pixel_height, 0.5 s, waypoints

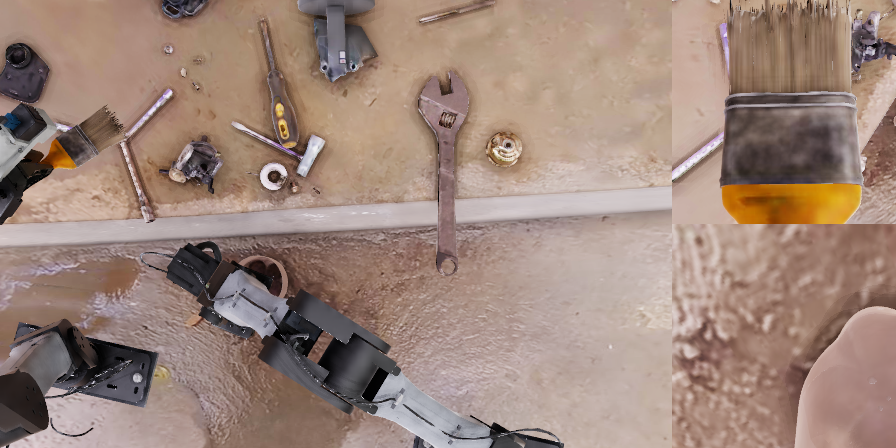R -143 1378 101, 2 100 -1, 37 0 93, 6. L -365 1000 246, 49 79 37, 61 -1 -79, 19. Camera 1467, 0 99 17, 100 0 0

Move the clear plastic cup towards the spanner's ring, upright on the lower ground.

R251305129500502500494 L039165467500500500481
